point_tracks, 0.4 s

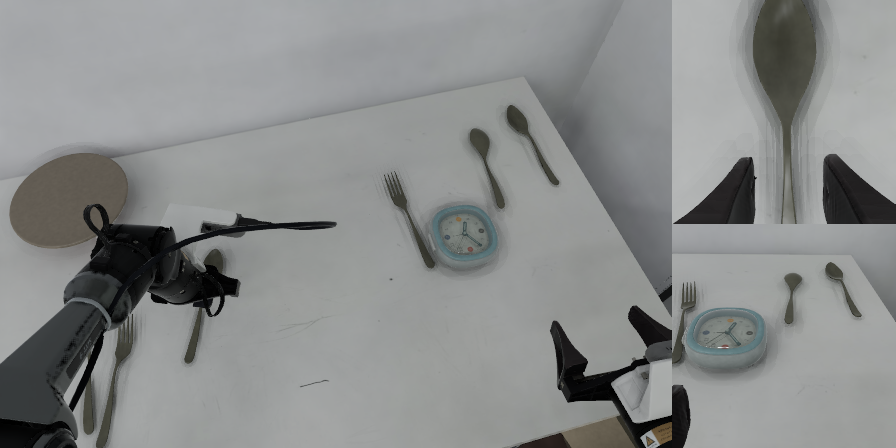R 302 120 662, -16 -66 73, 98 -17 6, 89. L -192 94 785, 3 30 96, 99 11 -6, 28. Camera 770, 0 -53 -85
0: (657.2, 423.1, 0.575)
1: (552.6, 336.4, 0.659)
2: (642.7, 319.2, 0.666)
10: (168.8, 273.8, 0.670)
11: (212.7, 294.5, 0.783)
12: (178.4, 290.2, 0.787)

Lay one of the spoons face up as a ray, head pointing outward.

10: (174.2, 279.3, 0.690)
11: (216.1, 298.9, 0.803)
12: (183.1, 294.8, 0.806)
